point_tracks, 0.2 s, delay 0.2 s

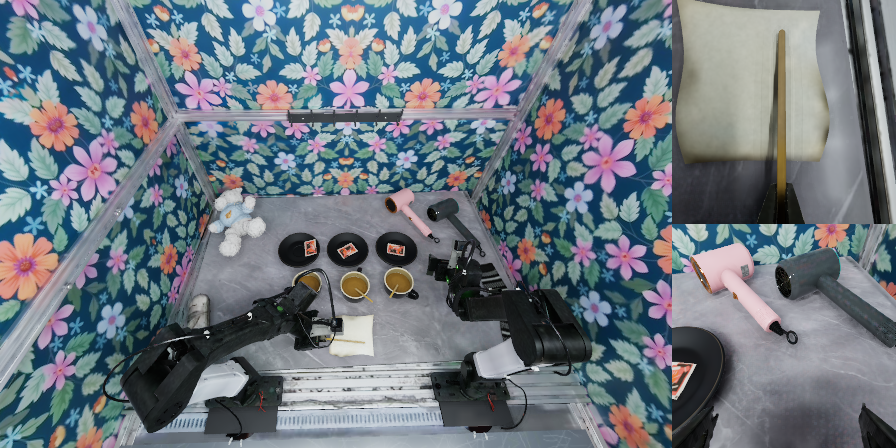R 375 119 935, 8 -44 89, 99 10 -3, 96. L -38 339 808, 54 57 62, -5 76 -65, 5. Camera 876, 0 -64 -77
0: (456.5, 280.5, 0.828)
1: (428.3, 256.9, 0.937)
2: (462.4, 260.5, 0.933)
10: (297.8, 324.2, 0.734)
11: (322.8, 342.4, 0.800)
12: (323.4, 333.8, 0.817)

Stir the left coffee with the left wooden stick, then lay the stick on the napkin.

0: (456.5, 280.5, 0.828)
1: (428.3, 256.8, 0.937)
2: (462.4, 260.5, 0.933)
10: (297.1, 325.7, 0.742)
11: (323.9, 341.9, 0.808)
12: (324.4, 335.0, 0.820)
